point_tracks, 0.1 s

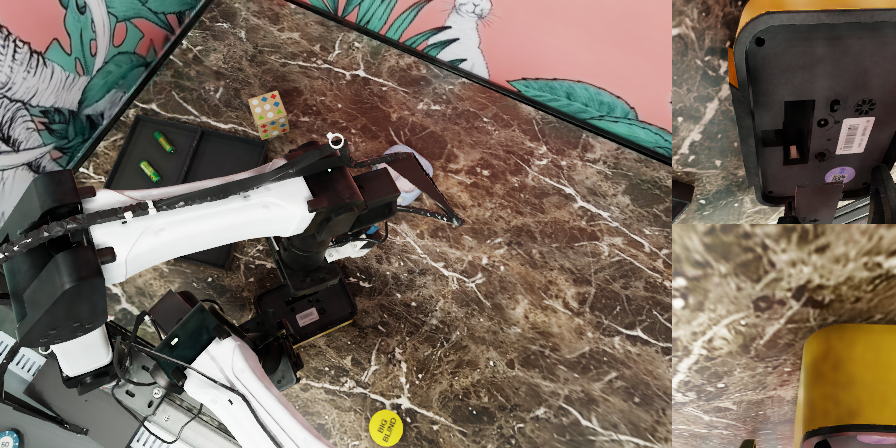R -60 186 678, 41 17 90, -40 -85 34, 26. L -60 79 664, -19 50 84, 42 82 -40, 0. Camera 753, 0 -33 -94
0: (248.8, 357.3, 0.570)
1: (301.4, 364.3, 0.670)
2: (290.0, 335.3, 0.686)
10: (306.1, 239.1, 0.563)
11: (297.3, 284.7, 0.660)
12: (292.0, 272.5, 0.668)

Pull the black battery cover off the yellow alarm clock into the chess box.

0: (245.3, 353.5, 0.561)
1: (298.1, 358.3, 0.663)
2: (286.2, 328.9, 0.677)
10: (254.3, 214.5, 0.553)
11: (256.6, 266.4, 0.649)
12: (249.6, 255.5, 0.657)
